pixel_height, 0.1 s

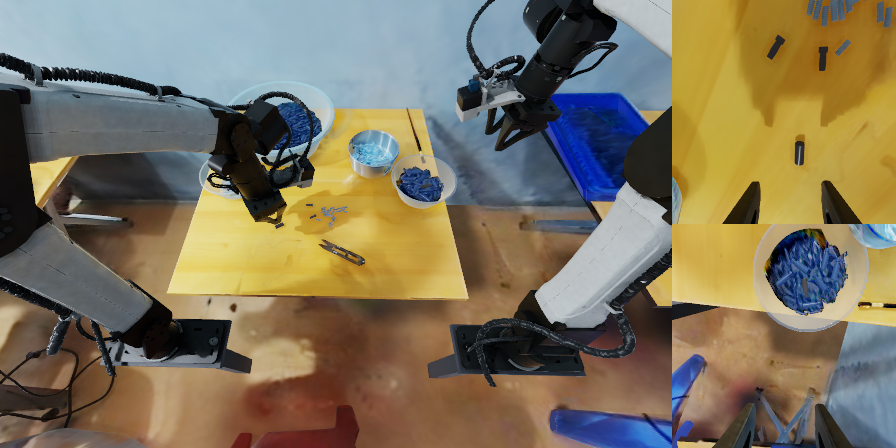R 294 360 410, -13 99 -1, -9 0 100, 41. L -141 500 339, 11 99 6, 49 0 -87, 41. Camera 551, -1 85 53, 100 1 0

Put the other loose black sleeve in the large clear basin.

R497137191500500500501 L274216045500501500501
